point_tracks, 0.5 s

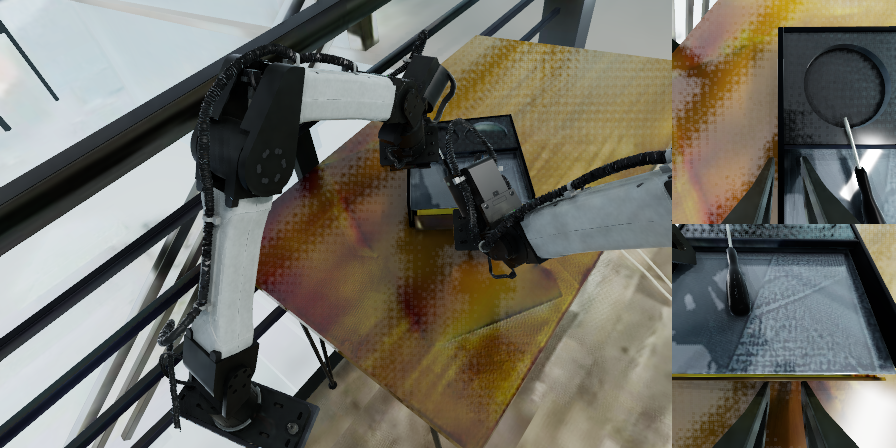R 253 -1 696, 24 -9 97, 97 -6 -24, 30. L 148 -119 786, 24 21 95, 97 -5 -24, 26. Camera 572, -20 -68 -71
0: (491.6, 230.7, 0.579)
1: (466.8, 224.2, 0.702)
2: (497.6, 222.3, 0.689)
10: (407.0, 138.0, 0.672)
11: (423.6, 162.3, 0.780)
12: (399.9, 164.3, 0.791)

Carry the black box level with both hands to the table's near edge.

0: (520.1, 222.1, 0.527)
1: (487.5, 217.0, 0.649)
2: (520.8, 215.1, 0.638)
10: (405.9, 141.7, 0.675)
11: (417.6, 167.4, 0.784)
12: (402.9, 168.5, 0.791)
